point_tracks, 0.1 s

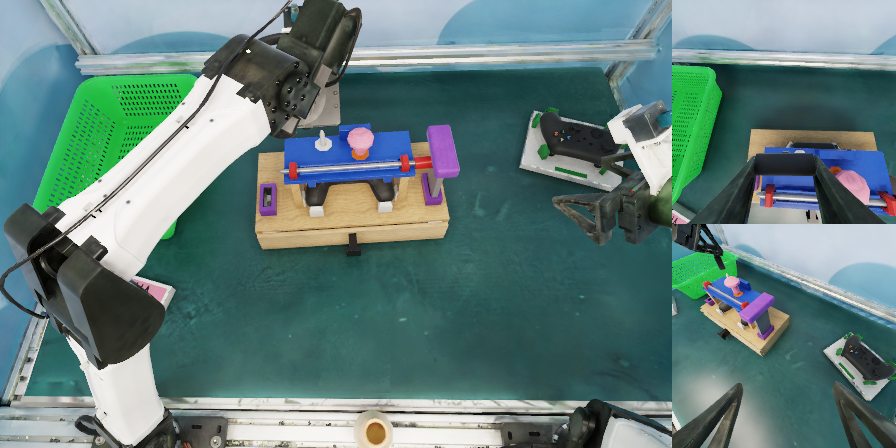R 326 -53 539, -47 -30 83, 80 -55 25, 91. L -50 -182 627, -6 -25 97, 100 -7 4, 54. Camera 708, -5 -47 -88
0: (699.1, 207.2, 0.439)
1: (560.0, 205.9, 0.525)
2: (615.4, 160.7, 0.553)
10: (300.5, 99.7, 0.511)
11: (327.2, 101.5, 0.628)
12: (277.9, 104.2, 0.625)

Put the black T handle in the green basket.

0: (699.1, 207.1, 0.439)
1: (560.0, 205.9, 0.525)
2: (615.4, 160.8, 0.553)
10: (262.2, 90.6, 0.502)
11: (296.4, 91.7, 0.618)
12: (249.8, 95.9, 0.617)
